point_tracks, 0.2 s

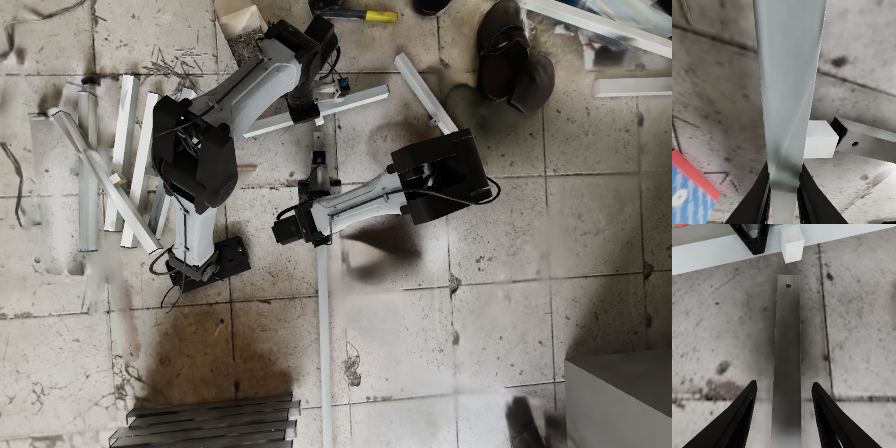R -45 -116 686, -8 -62 78, 100 -3 9, 59. L -86 -283 663, -8 0 100, 30 95 3, 24. Camera 708, 8 0 -100
0: (320.8, 205.9, 0.592)
1: (304.1, 180.7, 0.682)
2: (333.8, 180.4, 0.689)
10: (299.7, 90.1, 0.543)
11: (305.0, 122.4, 0.663)
12: (299.7, 105.7, 0.662)

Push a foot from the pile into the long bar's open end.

0: (320.7, 205.9, 0.592)
1: (304.0, 180.7, 0.682)
2: (333.9, 180.3, 0.689)
10: (302.3, 94.9, 0.558)
11: (304.8, 121.2, 0.678)
12: (302.4, 113.8, 0.677)
